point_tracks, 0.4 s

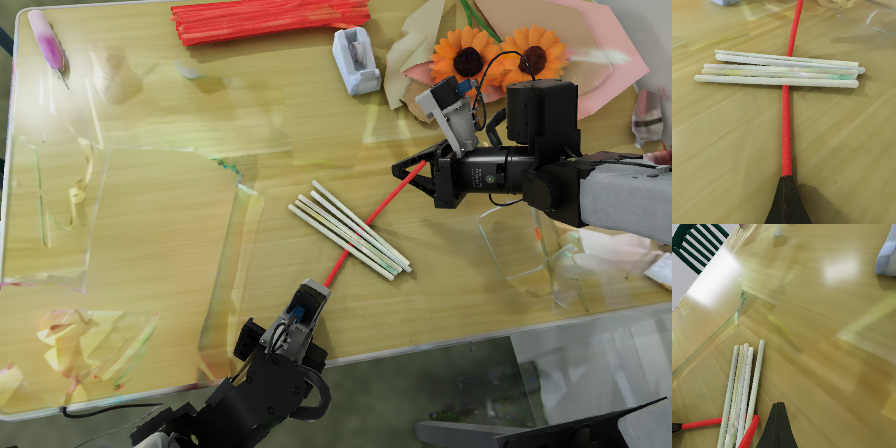R 87 -72 636, -84 -6 53, 51 -43 75, 0. L -36 115 608, 38 -50 78, 86 49 -11, 1. Camera 621, 9 -36 -93
0: (491.5, 170.3, 0.572)
1: (397.6, 172.8, 0.629)
2: (403.6, 167.6, 0.644)
10: (260.9, 384.5, 0.515)
11: (315.3, 317.5, 0.607)
12: (301.3, 309.1, 0.609)

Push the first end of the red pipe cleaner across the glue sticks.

0: (465.2, 208.9, 0.536)
1: (378.7, 194.2, 0.612)
2: (387.7, 185.1, 0.621)
10: (260.8, 385.0, 0.514)
11: (314.8, 319.1, 0.608)
12: (301.6, 311.0, 0.610)
